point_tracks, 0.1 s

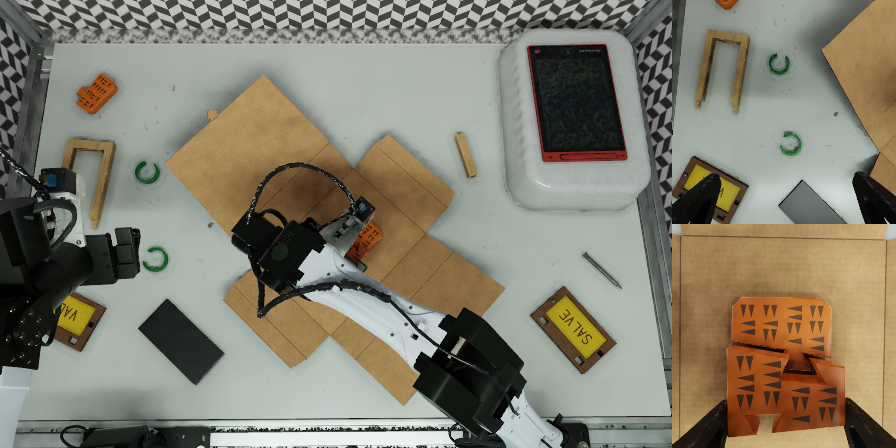R 3 47 829, 31 -8 95, 74 65 -19, 76. L -326 19 676, -3 -31 95, 100 -5 2, 91. Camera 851, 1 -25 -97
0: (312.8, 262.2, 0.715)
1: (316.9, 233.1, 0.838)
2: (358.9, 270.6, 0.820)
10: (55.9, 272.5, 0.562)
11: (140.8, 235.6, 0.677)
12: (59.7, 239.5, 0.675)

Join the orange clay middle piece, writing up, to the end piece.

0: (314.2, 260.5, 0.719)
1: (320.7, 234.3, 0.841)
2: (355.3, 266.1, 0.827)
10: (56.0, 272.5, 0.562)
11: (141.0, 235.6, 0.678)
12: (59.7, 239.4, 0.675)
